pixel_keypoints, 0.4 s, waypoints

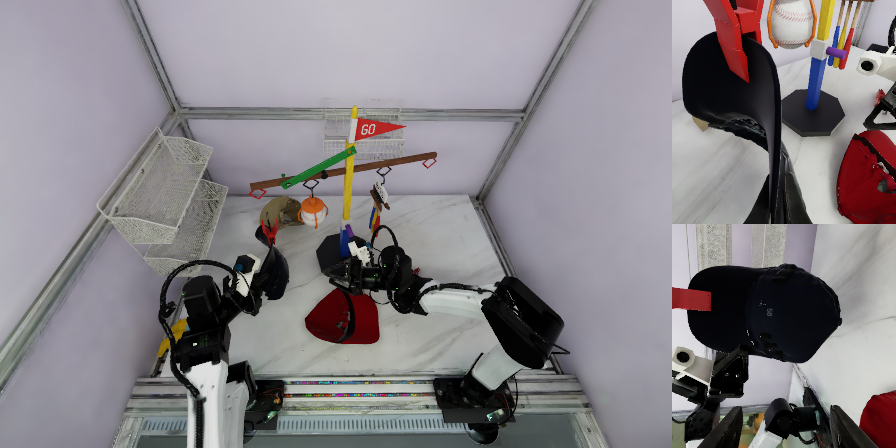R -13 146 785, -97 0 23, 19 53 82, 61. L -187 137 737, 47 -42 78, 86 42 -29, 7. Camera 885, 1 -64 -77

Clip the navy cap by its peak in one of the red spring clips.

R539579493492563485497580497 L392610499429567501423563498
